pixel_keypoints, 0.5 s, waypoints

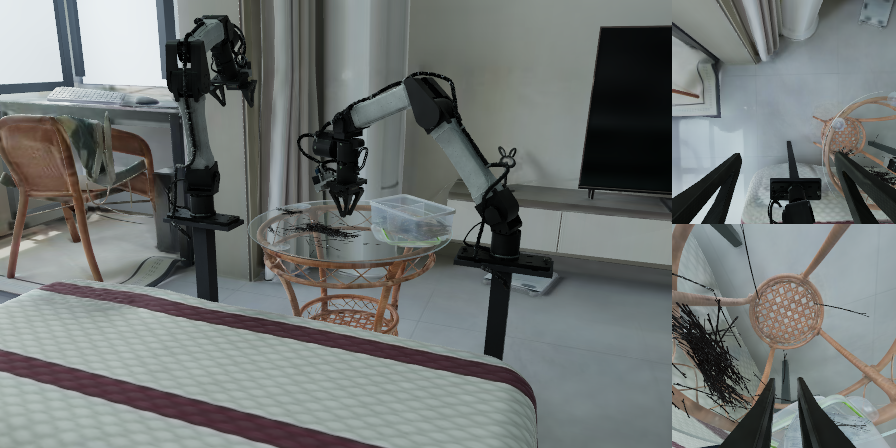R 27 -33 1498, -2 95 32, 63 -23 74, 23. L -304 -373 1696, 16 74 65, 93 10 -35, 94. Camera 447, 1 -96 -29

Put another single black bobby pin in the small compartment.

R509440507504507503515501507 L391266500
